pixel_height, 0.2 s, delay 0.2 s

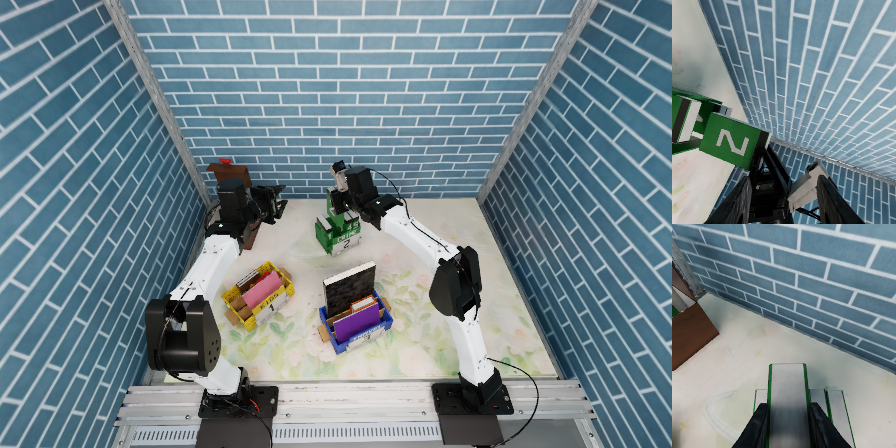R 4 641 665, -45 50 74, 86 0 52, 26. L -152 586 607, 52 27 81, -5 -94 34, 46. Camera 895, 1 76 65, 100 -1 0

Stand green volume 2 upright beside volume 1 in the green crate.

R335198235498501501474 L283195310500500500501
